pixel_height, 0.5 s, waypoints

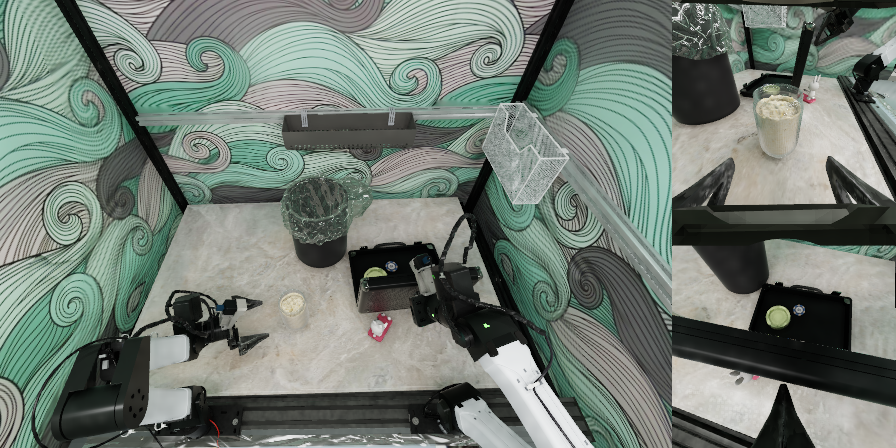R 185 675 344, -22 75 62, 95 1 32, 0. L -216 777 336, 93 19 33, 34 -2 -94, 95. Camera 868, -1 76 65, 100 2 0

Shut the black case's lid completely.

R413264234515506503500 L261319091500500500501
